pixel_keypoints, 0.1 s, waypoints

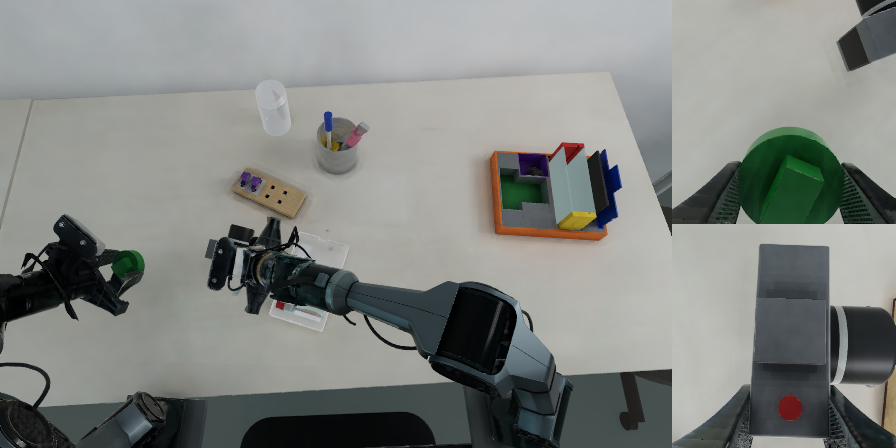R -154 65 812, -43 -5 90, 23 -97 5, 36. L -359 73 749, 37 -13 92, 77 59 -23, 53. Camera 860, -1 -39 -92

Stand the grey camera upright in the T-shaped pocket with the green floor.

R441564486414556483415540479 L221593501294574506282556494
